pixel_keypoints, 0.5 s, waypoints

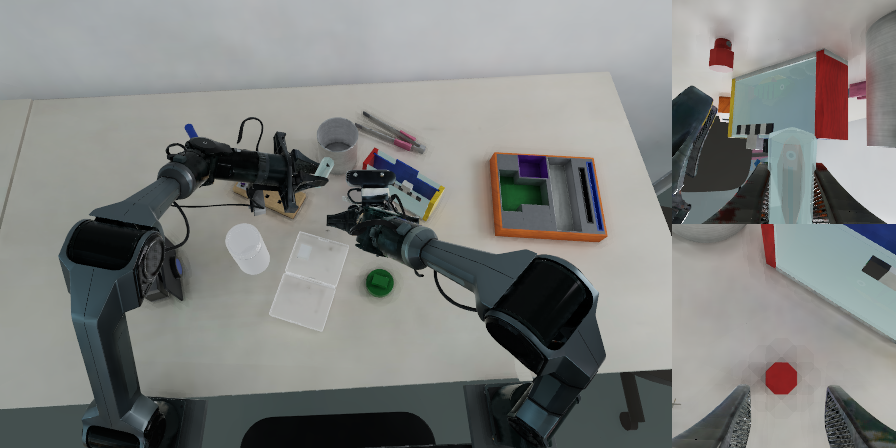R 68 -13 867, 3 -11 99, 100 3 -3, 41. L -32 -92 847, 87 6 49, -16 -90 40, 22. Camera 860, -1 -39 -92

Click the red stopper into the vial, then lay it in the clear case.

R534501553515490546547491546 L424416500483421495484434505
